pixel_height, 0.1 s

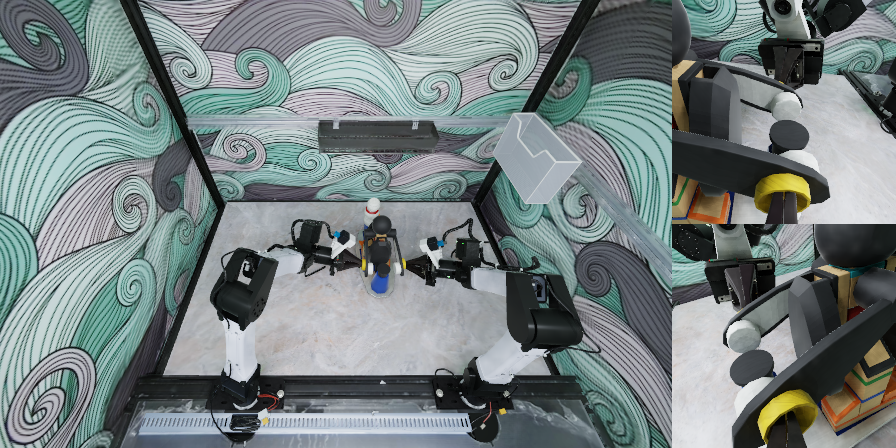R 229 742 474, -94 21 26, 30 19 93, 0. L 76 736 475, 97 22 -7, -4 -15 -99, 0. Camera 869, 0 75 66, 100 0 0

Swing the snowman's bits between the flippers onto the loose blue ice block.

R406264125499501499500 L360264126499500501500
